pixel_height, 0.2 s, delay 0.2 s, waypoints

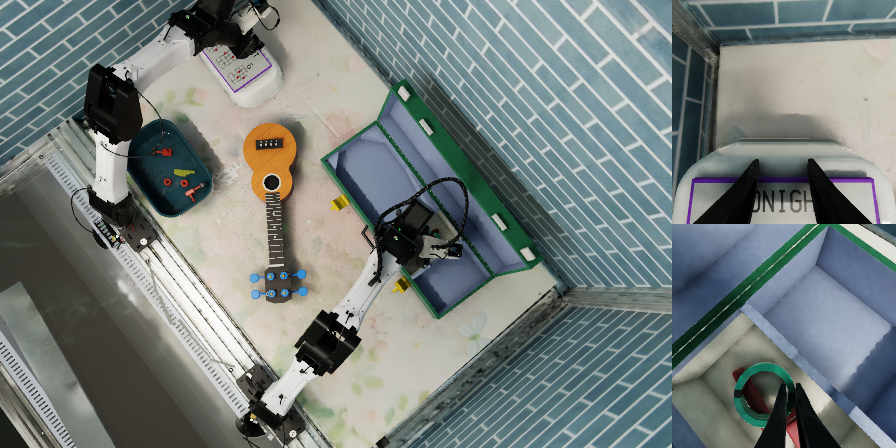R 233 1218 87, 56 82 -8, -16 1 -99, 10. L -208 1189 632, 45 83 34, 60 0 -80, 49. Camera 1269, 0 99 13, 100 0 0

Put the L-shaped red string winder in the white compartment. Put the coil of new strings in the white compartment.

R431250089499499501507 L255037084500500501501
